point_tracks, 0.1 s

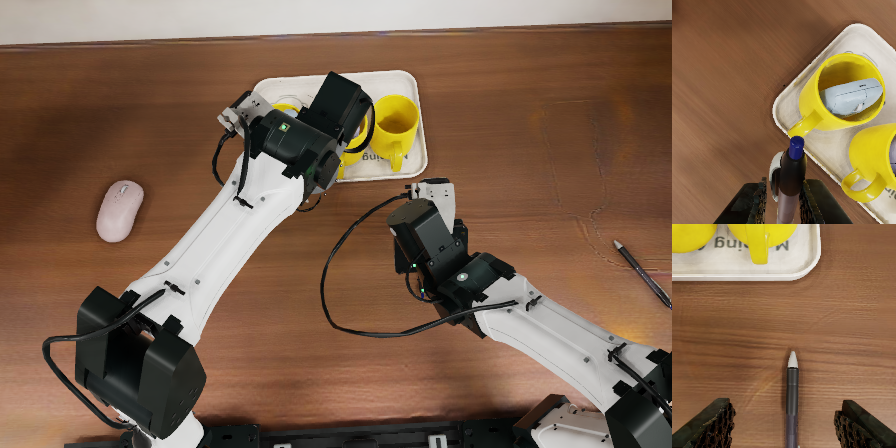R 132 7 858, -2 -34 94, 100 -7 -1, 48. L -87 -92 779, -33 -16 93, 70 -70 13, 13. Camera 907, -1 -35 -94
0: (436.0, 259.8, 0.745)
1: (399.5, 229.9, 0.858)
2: (443.6, 227.1, 0.858)
10: (296.5, 163.5, 0.667)
11: (282.1, 150.3, 0.781)
12: (265.2, 166.4, 0.777)

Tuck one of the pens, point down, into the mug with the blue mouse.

0: (437.0, 273.7, 0.733)
1: (399.1, 246.2, 0.847)
2: (443.5, 244.5, 0.848)
10: (295.0, 130.0, 0.653)
11: (269.6, 111.9, 0.758)
12: (258.3, 121.0, 0.755)
